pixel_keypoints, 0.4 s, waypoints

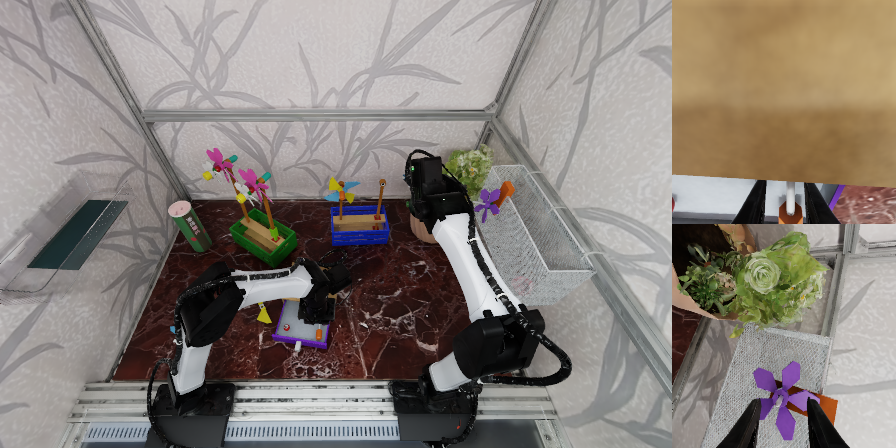R 308 -76 736, 68 -20 70, 32 -78 -54, 34. L -52 294 865, 1 68 73, 100 3 -4, 24. Camera 878, 0 -65 -76

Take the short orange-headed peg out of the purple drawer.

R582484523593479531602448528 L480614491486643492479642491
